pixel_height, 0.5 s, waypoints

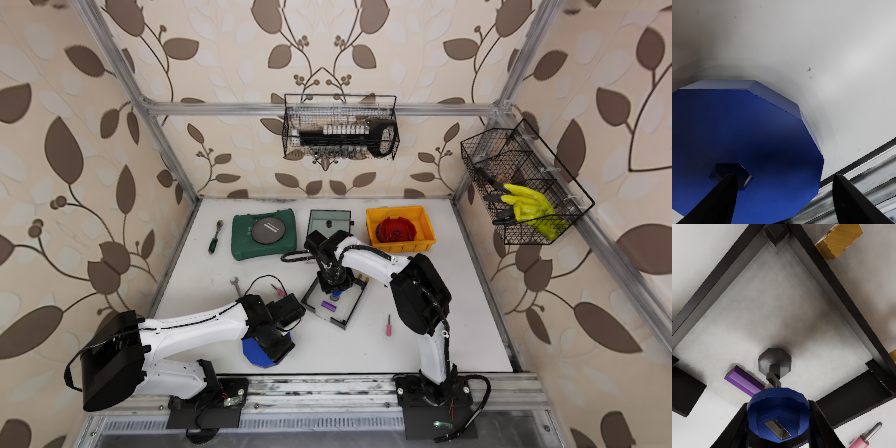R 2 815 396, 1 100 1, 95 -2 31, 41. L -169 835 231, 2 100 1, 74 0 -68, 68. Camera 885, 0 78 63, 100 0 0

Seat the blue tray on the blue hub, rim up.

R335290066502502502489 L275349033499501501501
